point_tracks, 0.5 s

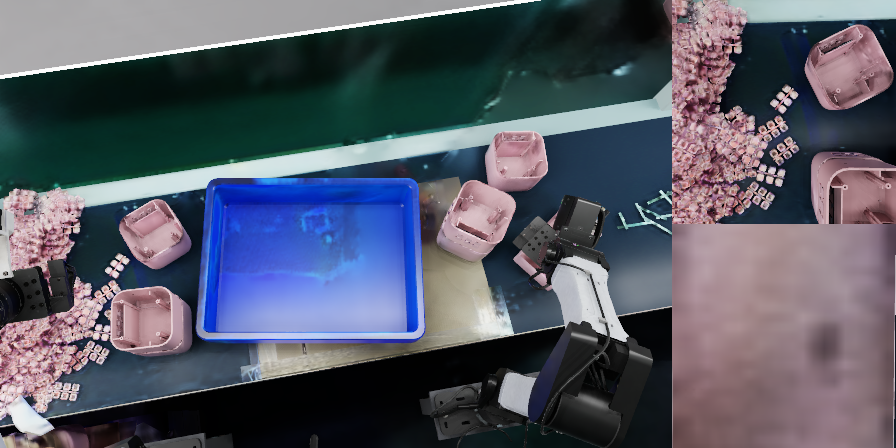R 414 58 1054, 30 2 96, 70 67 -23, 95. L -417 77 764, -6 -17 98, 99 -15 3, 95. Camera 1051, 0 -31 -95
0: (558.1, 256.9, 0.939)
1: (529.0, 234.1, 1.067)
2: (576.5, 275.3, 1.041)
10: (-13.6, 306.8, 0.646)
11: (76.9, 273.2, 0.766)
12: (-6.5, 285.5, 0.762)

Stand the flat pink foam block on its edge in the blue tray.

0: (555.0, 259.0, 0.950)
1: (526.8, 235.6, 1.077)
2: (573.3, 276.9, 1.052)
